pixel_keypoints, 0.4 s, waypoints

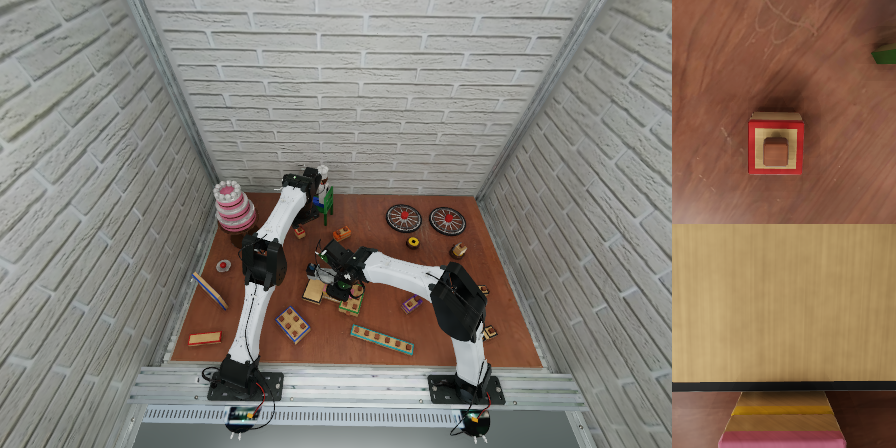R -7 218 896, -30 51 81, 30 -75 58, 31. L -126 -6 1000, -16 42 90, 82 -45 35, 55. Camera 889, 1 -62 -79

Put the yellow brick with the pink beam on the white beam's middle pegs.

R511580502496614498502587507 L467474500473492498458504502
